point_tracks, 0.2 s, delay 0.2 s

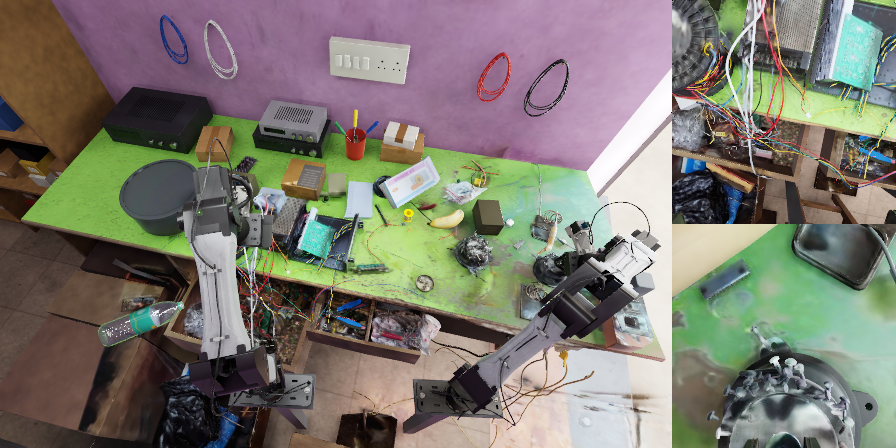R 645 110 1023, -14 6 99, 99 -6 14, 22. L -200 23 814, 4 14 99, 100 1 -4, 92. Camera 983, -2 -57 -82
0: (597.8, 264.5, 0.904)
1: (555.1, 263.1, 1.020)
2: (568.4, 262.0, 1.026)
10: (230.5, 227.2, 0.695)
11: (272.6, 234.1, 0.811)
12: (223.9, 233.8, 0.816)

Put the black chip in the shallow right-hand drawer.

0: (601.4, 261.9, 0.896)
1: (556.7, 260.8, 1.011)
2: (572.7, 259.5, 1.018)
10: (230.5, 227.2, 0.695)
11: (272.6, 234.0, 0.811)
12: (223.8, 233.7, 0.816)
